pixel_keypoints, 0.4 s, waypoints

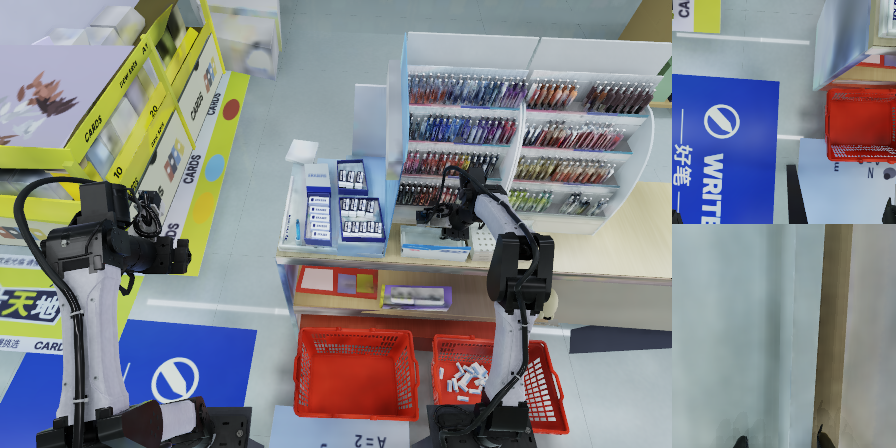R 309 22 1112, -21 34 92, 7 -93 36, 29. L -338 65 751, 1 14 99, 100 1 -1, 92. Camera 955, 0 -56 -83

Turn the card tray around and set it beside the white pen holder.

R625488504605519506605501503 L296544500357550500300549500
